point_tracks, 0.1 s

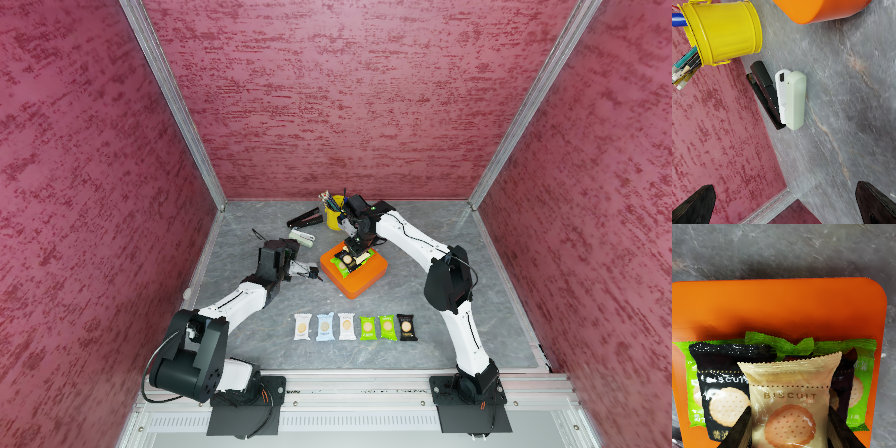R 71 93 943, -14 48 86, 78 -49 40, 41. L -153 99 916, 14 -28 95, -27 91 30, 91. Camera 893, 1 -64 -77
0: (364.6, 235.3, 0.839)
1: (349.8, 255.4, 0.930)
2: (363.0, 246.1, 0.955)
10: (278.5, 268.7, 0.801)
11: (287.1, 267.6, 0.932)
12: (294.4, 238.5, 0.899)

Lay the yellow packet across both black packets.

0: (364.2, 236.2, 0.836)
1: (347.2, 257.6, 0.923)
2: (363.6, 246.1, 0.955)
10: (278.6, 268.7, 0.802)
11: (287.1, 267.7, 0.933)
12: (294.5, 238.5, 0.899)
